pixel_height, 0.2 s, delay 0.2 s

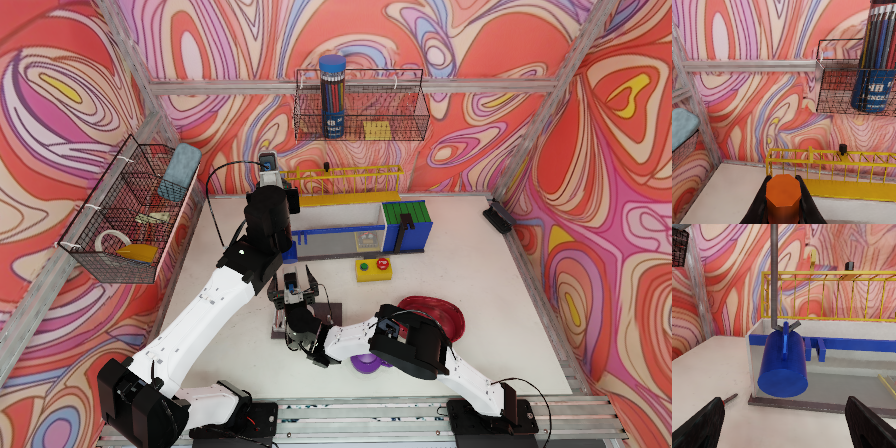R -121 735 440, -19 -8 98, 98 -1 19, 82. L -140 468 521, -17 4 99, 99 3 17, 17. Camera 891, 0 77 64, 100 0 0

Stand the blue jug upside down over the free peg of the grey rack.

R291272156500500500501 L270175436505499498483
